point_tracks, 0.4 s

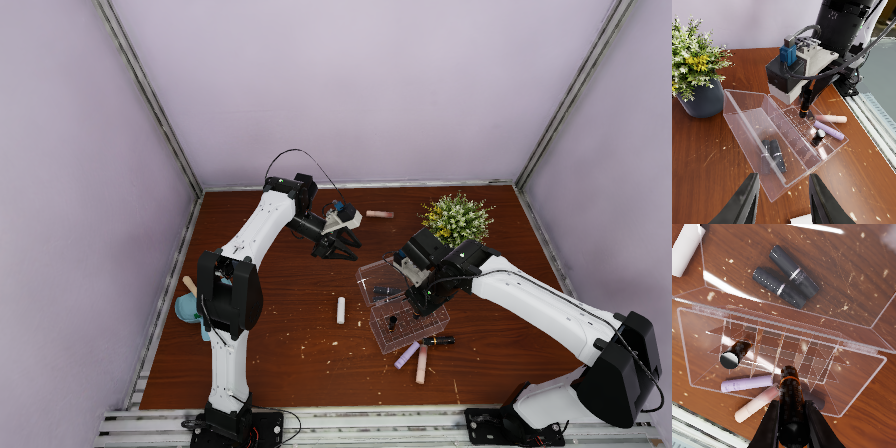R 195 185 793, -11 48 87, 82 -46 36, 18. L 44 62 792, 86 48 16, -27 70 -66, 37. Camera 868, -2 -63 -78
0: (438.2, 286.2, 0.689)
1: (413.3, 307.1, 0.787)
2: (425.0, 298.5, 0.800)
10: (310.0, 225.7, 0.772)
11: (351.8, 259.9, 0.773)
12: (357.4, 241.6, 0.811)

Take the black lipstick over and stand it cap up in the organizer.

0: (437.4, 286.2, 0.694)
1: (414.6, 304.2, 0.795)
2: (420.8, 299.6, 0.802)
10: (310.1, 225.7, 0.772)
11: (351.7, 260.1, 0.772)
12: (357.5, 241.4, 0.811)
